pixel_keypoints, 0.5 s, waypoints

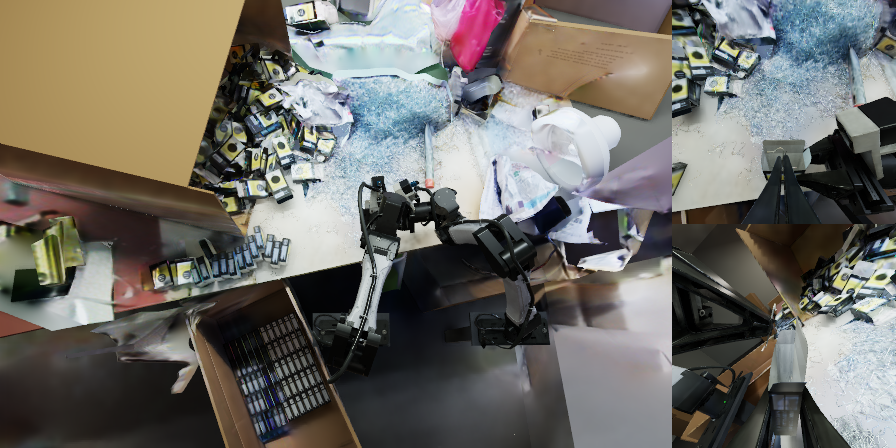R 127 -17 1373, -99 13 -1, -9 -63 77, 22. L 108 -49 1314, -5 -43 90, 100 -9 1, 1. Camera 1437, 0 -26 -97

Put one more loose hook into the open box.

R585483500545497502543485498 L545502516541475515536476515
